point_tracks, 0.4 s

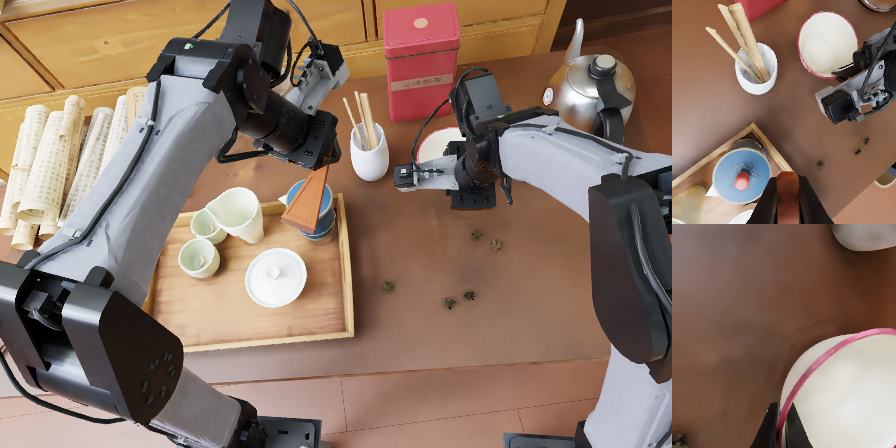R 198 -60 762, -2 15 99, -2 -99 15, 6. L -10 -96 626, 50 16 85, 79 31 -53, 15. Camera 714, -15 -44 -89
0: (479.8, 167.5, 0.643)
1: (456.2, 195.1, 0.760)
2: (455.2, 179.8, 0.764)
10: (274.4, 121.8, 0.524)
11: (339.0, 156.0, 0.617)
12: (319.0, 150.0, 0.635)

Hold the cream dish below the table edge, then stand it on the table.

0: (484.3, 165.1, 0.609)
1: (460.8, 193.6, 0.725)
2: (459.8, 181.3, 0.729)
10: (274.4, 121.8, 0.524)
11: (334.6, 154.7, 0.621)
12: (323.1, 151.3, 0.631)
